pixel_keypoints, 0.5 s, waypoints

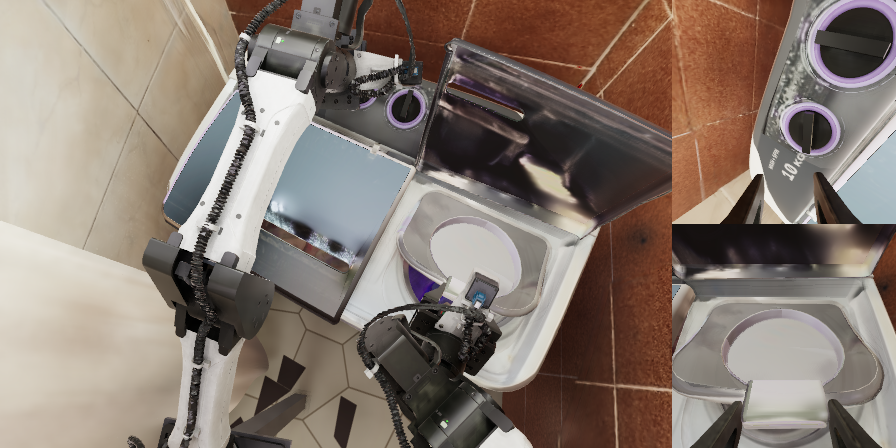R 183 111 583, 45 -51 73, 87 43 -24, 59. L 25 -235 629, 27 -29 92, -3 95 31, 34. Camera 1102, -7 -31 -95

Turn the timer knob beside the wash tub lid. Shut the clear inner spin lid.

R593729598589628593632661600 L495271512516308511518249510
